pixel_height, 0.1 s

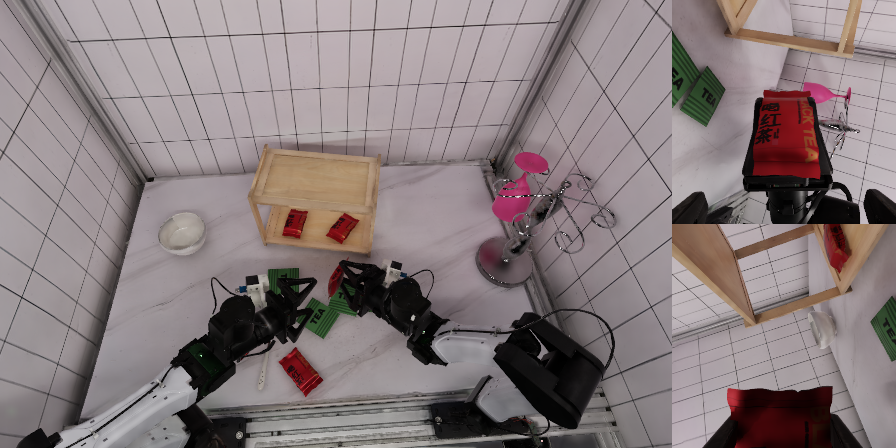R 13 776 393, -73 12 67, -12 95 -30, 49. L -60 745 319, 73 29 61, 13 -95 30, 91. Camera 948, 0 83 56, 100 1 0

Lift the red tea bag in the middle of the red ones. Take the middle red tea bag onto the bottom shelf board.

R344273171500500500487 L324287207507502498501
